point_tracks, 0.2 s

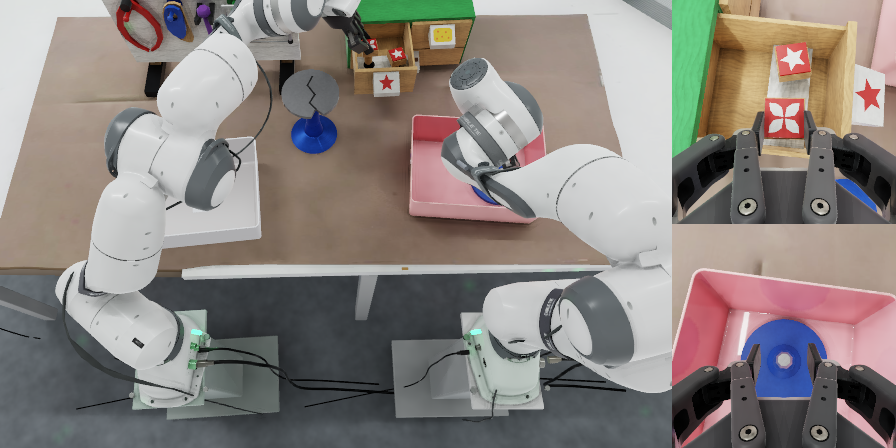R 406 -158 1118, 52 30 80, 6 92 -38, 46. L 74 -437 1174, 51 26 82, 15 91 -38, 37. Camera 1110, -1 -38 -92
0: (498.9, 132.3, 1.022)
1: (509.1, 143.4, 1.130)
2: (515.0, 168.3, 1.105)
10: (341.4, 13.3, 1.076)
11: (368.5, 52.9, 1.163)
12: (364.3, 34.7, 1.185)

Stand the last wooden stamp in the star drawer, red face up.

0: (496.8, 136.7, 1.034)
1: (510.5, 145.7, 1.139)
2: (516.5, 170.3, 1.114)
10: (341.3, 13.3, 1.075)
11: (367.0, 47.1, 1.170)
12: (365.6, 40.7, 1.177)
